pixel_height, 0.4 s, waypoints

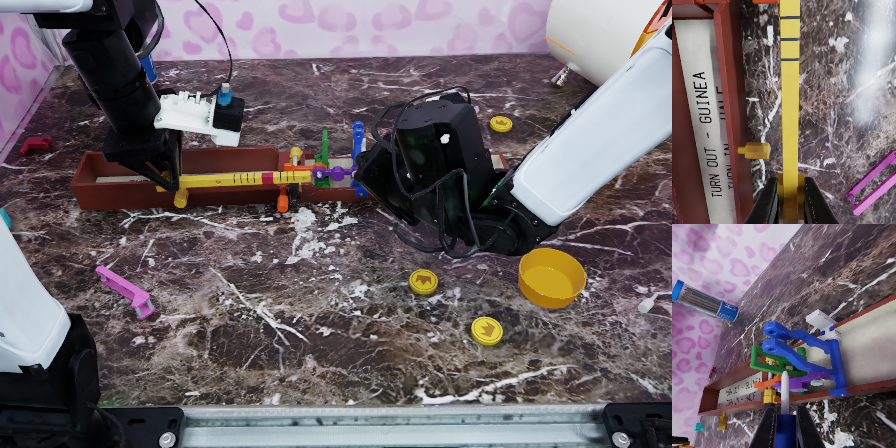R 31 448 538, -44 37 82, 64 77 -1, 12. L -208 439 508, 16 99 3, 5 2 -100, 18. Camera 540, -2 72 70, 100 2 0

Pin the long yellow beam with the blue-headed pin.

R364159098500500504494 L209131138498499500494
